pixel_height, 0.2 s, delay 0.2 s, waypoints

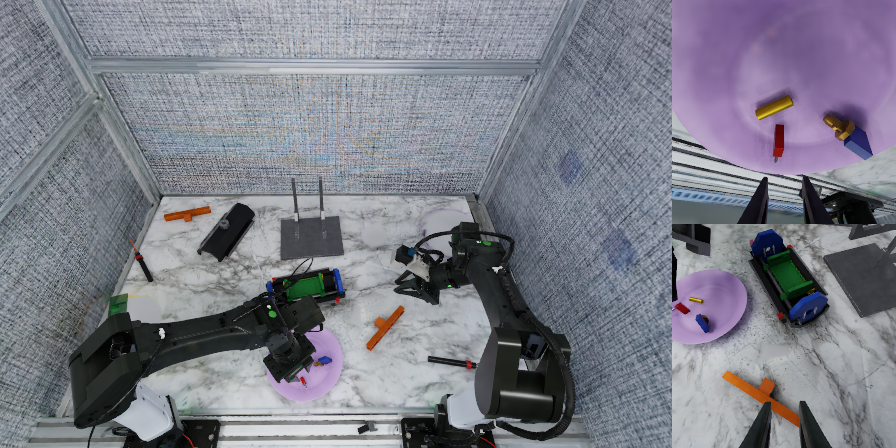R 157 717 415, -73 66 18, 24 0 97, 22. L -77 821 245, 23 96 -14, 77 -9 64, 23. Camera 887, 0 76 65, 100 -1 0

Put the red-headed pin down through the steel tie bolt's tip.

R400285170500500500499 L301373063500504502491
